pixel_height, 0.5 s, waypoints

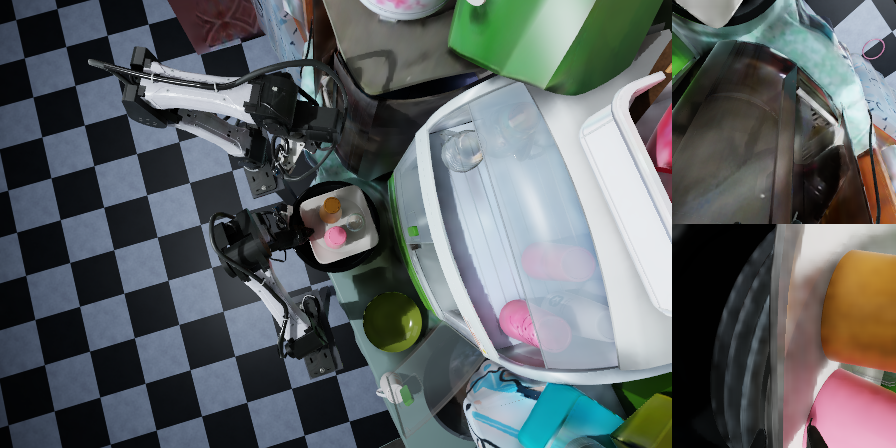R -89 1138 76, 71 65 27, 61 -76 21, 17. L -59 770 283, 15 96 22, -86 3 50, 20. Camera 1233, 0 100 9, 100 0 0

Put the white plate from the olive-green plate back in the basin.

R308233093498501502499 L310135463500500500501
